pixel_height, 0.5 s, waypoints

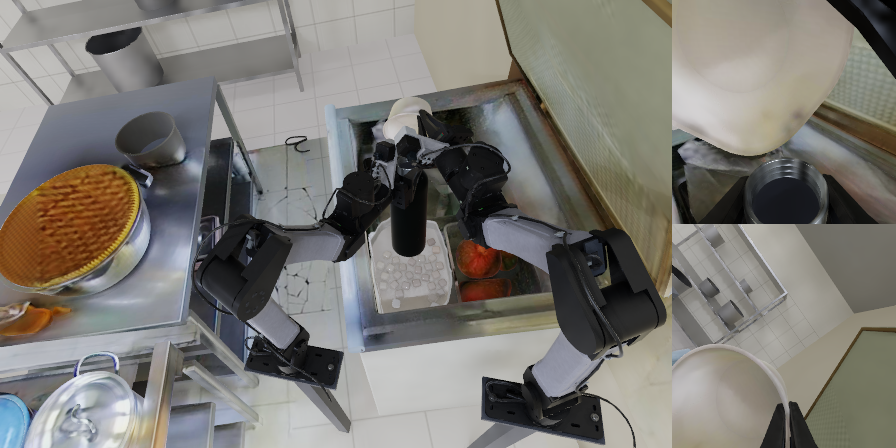R 96 540 619, -38 -25 89, 58 -81 2, 4. L 65 657 602, 63 6 77, 77 -7 -63, 51. Camera 1044, -12 81 57, 99 14 0

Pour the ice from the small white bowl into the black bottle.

R435088508458500507496 L390138477502477501479
